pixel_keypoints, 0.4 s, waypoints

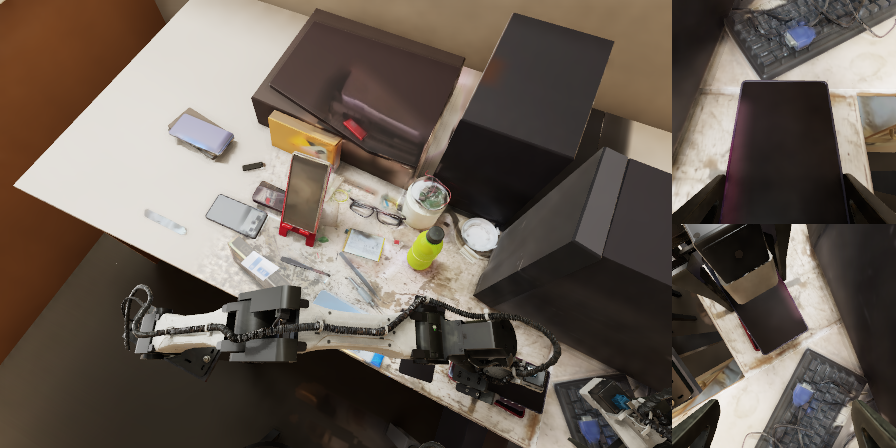R 398 302 526, -11 2 99, 81 -58 11, 93. L 310 281 664, 71 51 47, -40 86 -33, 82. Camera 794, 0 -40 -92

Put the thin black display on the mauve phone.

R849871500734836500790762501 L620685558646743564654699544
